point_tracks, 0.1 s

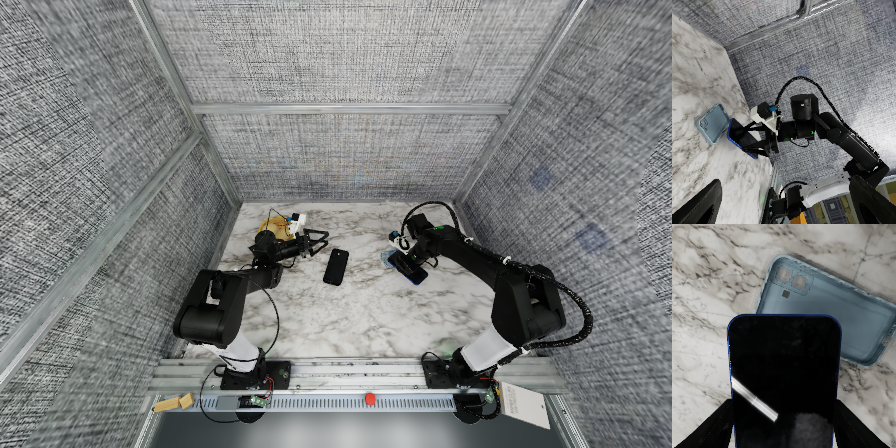R 265 151 804, -8 48 87, 79 -50 35, 71. L -37 50 705, 95 -26 15, 5 -36 -93, 93. Camera 795, 0 -64 -77
0: (419.9, 252.6, 0.699)
1: (398.0, 271.2, 0.788)
2: (414.2, 257.4, 0.820)
10: (289.0, 249.4, 0.687)
11: (324.8, 233.8, 0.652)
12: (324.8, 243.8, 0.758)

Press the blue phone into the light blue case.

0: (424.6, 239.1, 0.706)
1: (406.8, 262.8, 0.783)
2: (412.0, 248.3, 0.823)
10: (289.0, 249.4, 0.687)
11: (324.8, 233.8, 0.652)
12: (324.8, 243.9, 0.758)
